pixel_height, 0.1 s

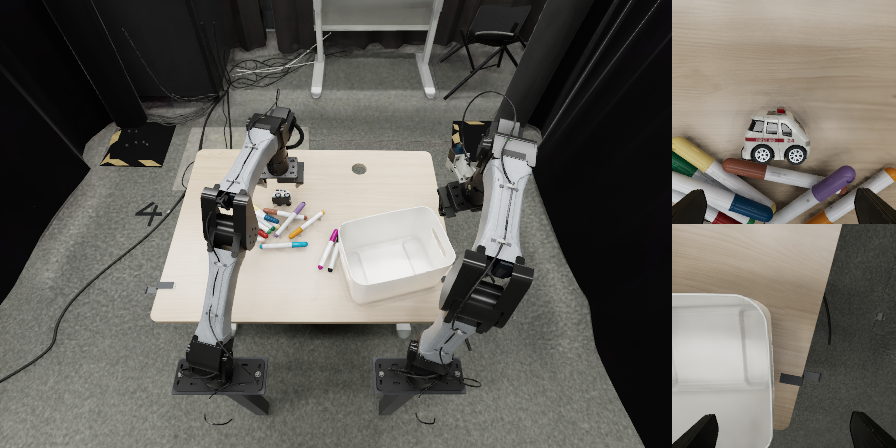R 290 674 490, -6 97 24, 97 0 24, 79. L -145 807 668, -1 99 15, 100 1 3, 87. Camera 902, 1 83 55, 100 -1 0

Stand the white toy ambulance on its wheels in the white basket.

R458208228500500500501 L280185092500500503499
